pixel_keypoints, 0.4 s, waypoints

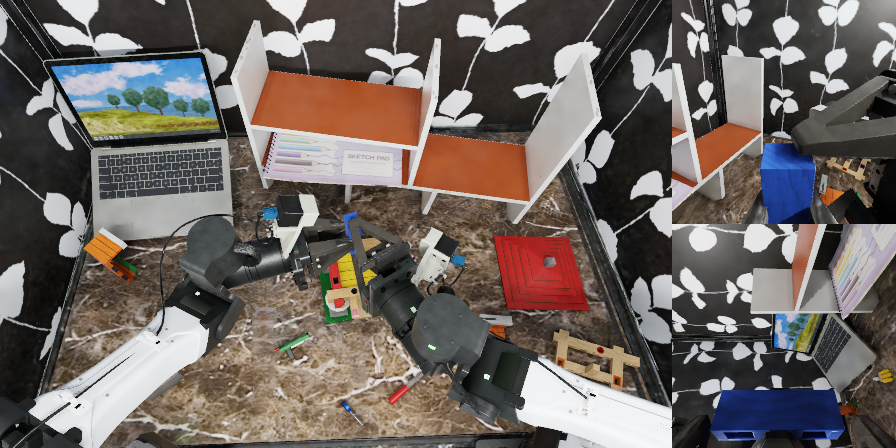R 31 27 576, -50 -71 49, 7 53 84, 92. L 19 16 582, 96 -25 8, 26 81 -52, 23. Camera 818, 1 -49 -87

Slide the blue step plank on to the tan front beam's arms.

R571632498520498499522554494 L431549500517530508510505495
